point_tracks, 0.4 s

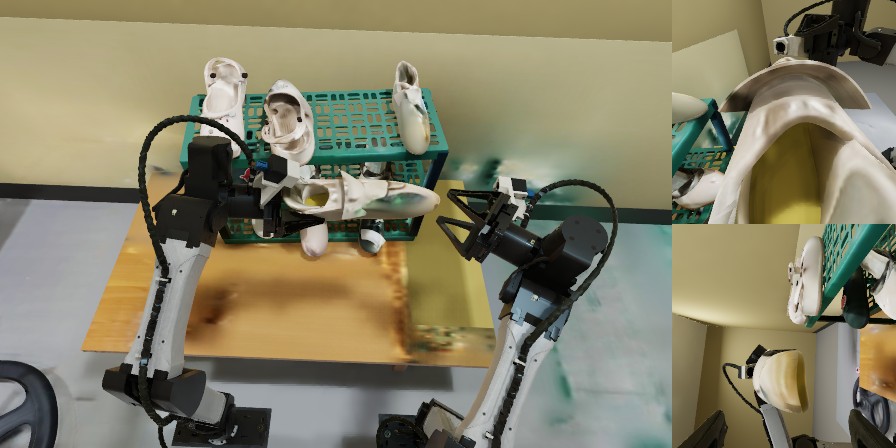R 185 -24 632, -81 -50 30, 3 49 87, 81. L -33 -32 654, 98 4 19, 6 89 -46, 58. Camera 998, 2 -55 -83
0: (519.2, 247.2, 0.595)
1: (456.6, 192.4, 0.588)
2: (442.5, 224.5, 0.676)
10: (243.9, 201.6, 0.631)
11: (317.3, 225.2, 0.637)
12: (315.7, 185.6, 0.672)

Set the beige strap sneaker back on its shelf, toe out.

0: (499.6, 235.0, 0.604)
1: (436.0, 183.9, 0.594)
2: (425.1, 215.3, 0.682)
10: (242.7, 201.5, 0.626)
11: (316.3, 214.8, 0.637)
12: (316.0, 195.8, 0.653)
